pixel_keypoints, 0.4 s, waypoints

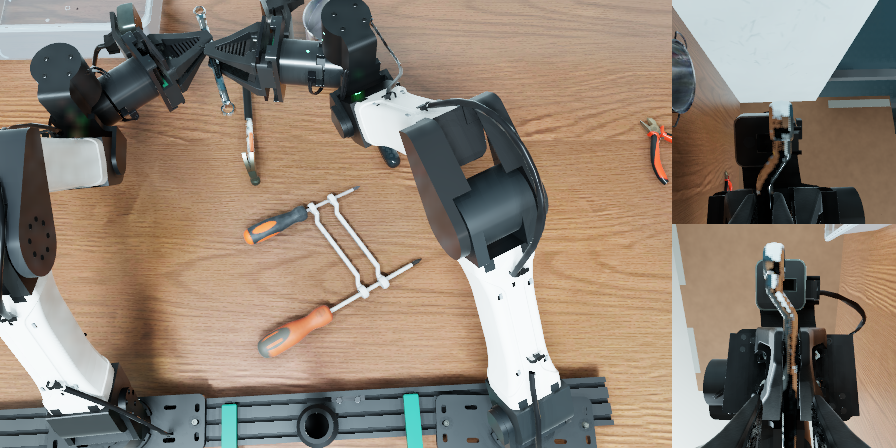R -155 -217 777, -100 -9 4, 1 34 94, 25. L -174 -240 788, 79 -58 19, -2 -34 -94, 8. Camera 841, -2 -34 -94

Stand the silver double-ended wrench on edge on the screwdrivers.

R472261500378234503384264498 L290301500367221505370235496
